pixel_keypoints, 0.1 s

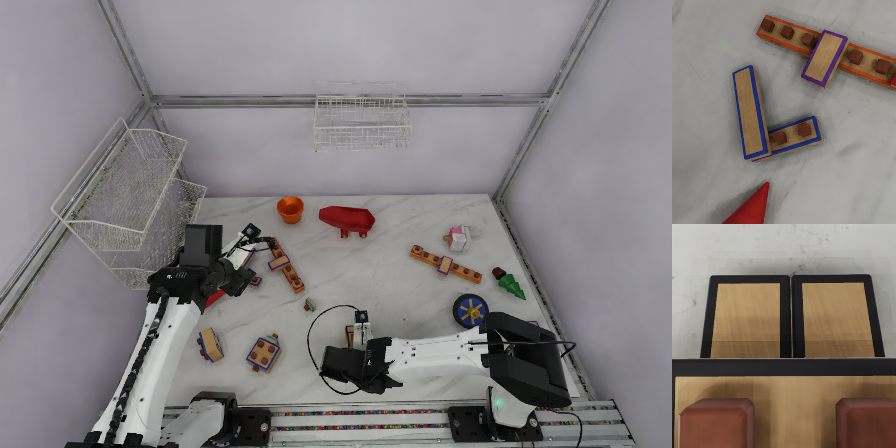R 63 333 823, -3 19 98, 100 -6 4, 63. L -237 99 765, 2 1 100, 80 60 -2, 70. Camera 878, 0 -65 -76

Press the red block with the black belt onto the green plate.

R536722515524711512540708508 L381573500414579500386546500
